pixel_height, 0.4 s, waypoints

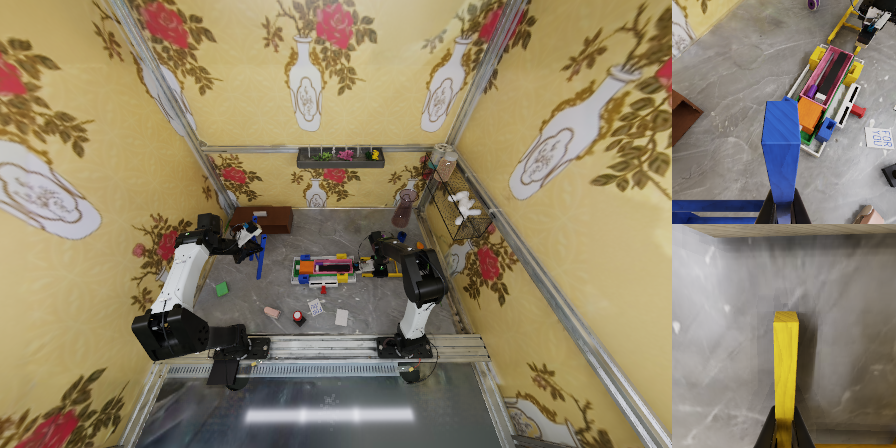R 186 871 431, 1 100 -1, 0 1 100, 10. L -300 641 426, 63 67 39, 53 0 -85, 10. Camera 893, 0 76 65, 100 1 0

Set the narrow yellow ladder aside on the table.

R376274018501499500490 L259248253500500500490
